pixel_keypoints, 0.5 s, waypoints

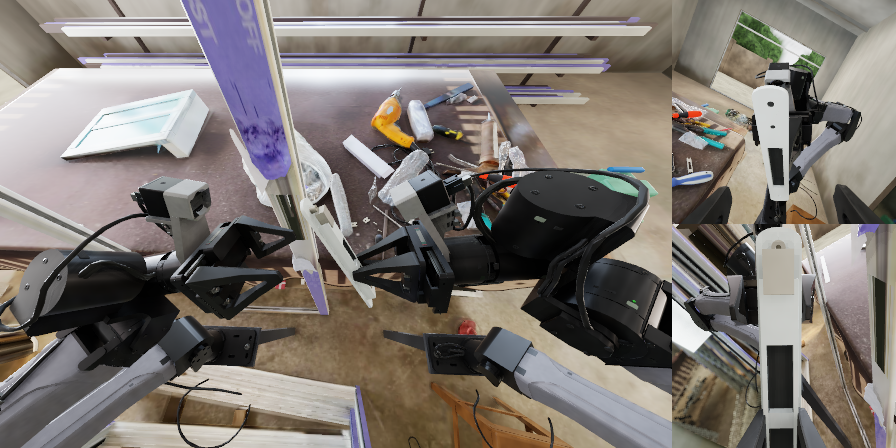R 35 57 249, -98 11 16, 7 -56 83, 20. L -70 36 229, 97 -18 -16, -3 57 -82, 69. Camera 552, -1 -46 -89

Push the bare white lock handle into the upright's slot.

R624553497527574522526557455 L380560501456581498469505499
